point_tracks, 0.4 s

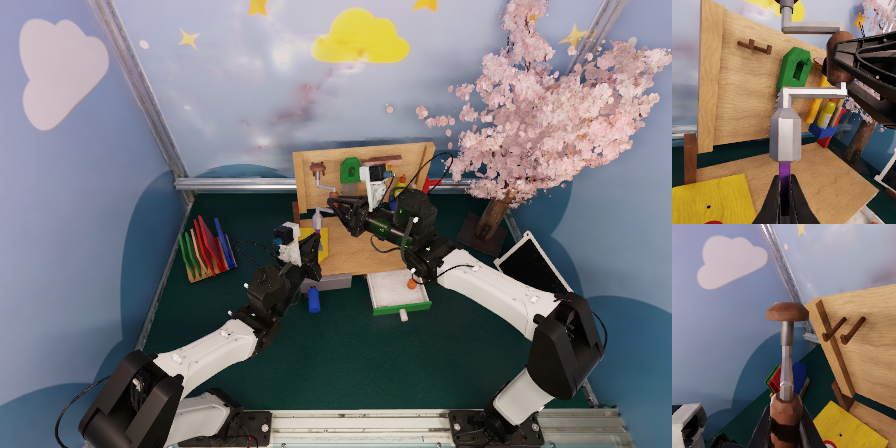R -1 -49 730, -84 -41 35, 48 -30 82, 19. L -49 34 775, 43 -73 53, 87 18 -46, 7. Camera 897, 1 -63 -77
0: (384.4, 224.1, 0.689)
1: (331.0, 203.9, 0.714)
2: (339.6, 199.6, 0.746)
10: (288.8, 280.8, 0.712)
11: (320.0, 239.7, 0.769)
12: (310.2, 237.3, 0.782)

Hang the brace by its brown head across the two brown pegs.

0: (385.0, 223.5, 0.690)
1: (334.3, 201.4, 0.724)
2: (338.9, 199.2, 0.740)
10: (288.8, 285.6, 0.717)
11: (319.4, 244.8, 0.776)
12: (312.3, 242.9, 0.785)
